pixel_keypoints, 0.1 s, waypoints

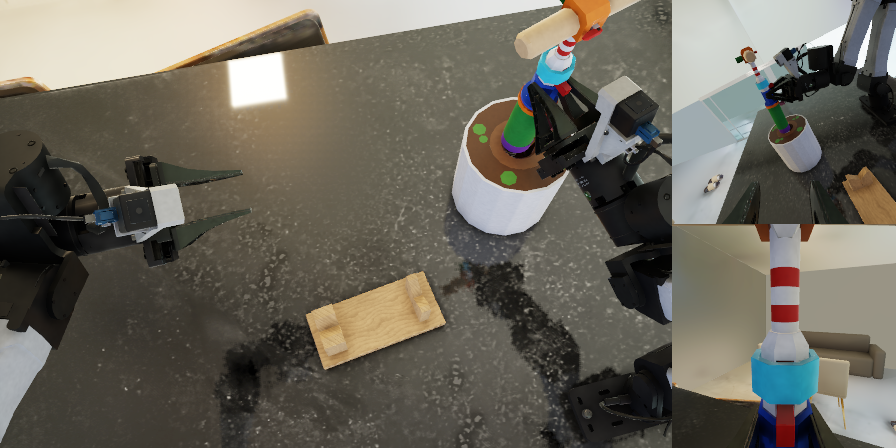R 237 -154 642, -50 -86 9, 87 -49 10, 30. L -98 -29 559, 97 -21 11, 20 98 5, 35. Camera 844, -8 -38 -92

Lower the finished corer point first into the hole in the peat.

R772420482693299493727271493 L275495500407502502394412501
